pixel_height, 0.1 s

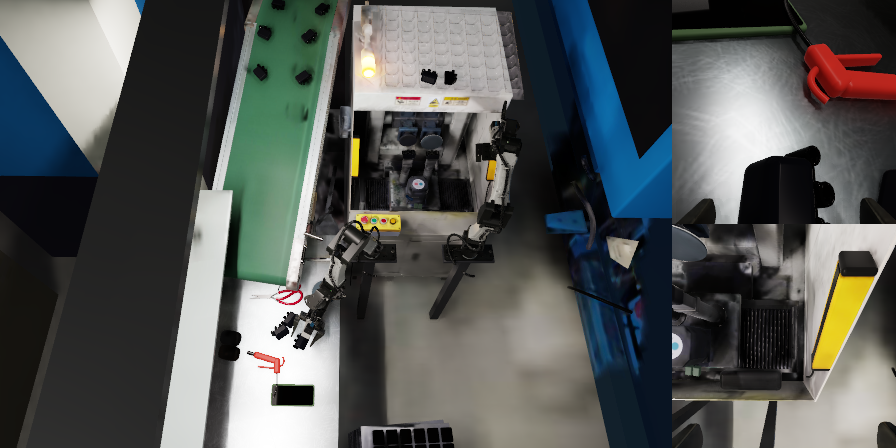R 613 1633 1183, 1 88 48, 100 -2 1, 94. L -106 1932 543, -46 49 -74, -89 -24 40, 77. Camera 1954, 1 88 47, 100 -1 0

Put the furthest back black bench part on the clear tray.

R490155321500500500501 L300342017498503501501
